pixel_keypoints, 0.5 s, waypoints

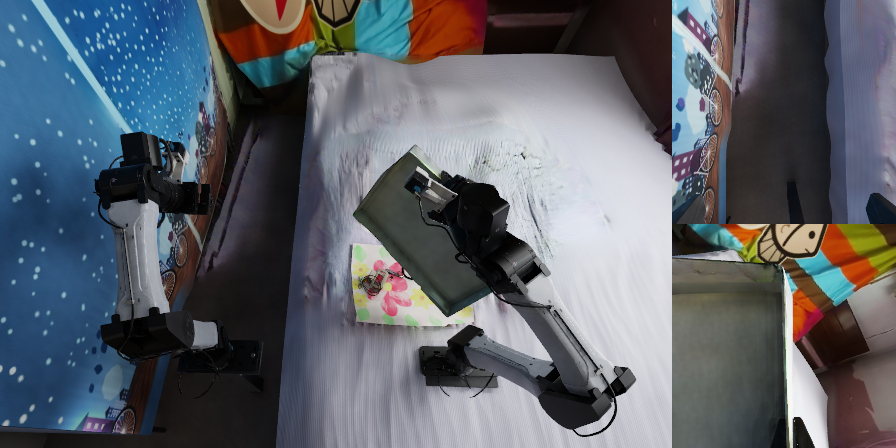R 226 -97 743, -6 -71 71, 50 -63 -59, 5. L -337 -51 822, 2 5 100, 100 2 -2, 95. Camera 981, 0 -53 -85

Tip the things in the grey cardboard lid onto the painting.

R628485499610431499616423504
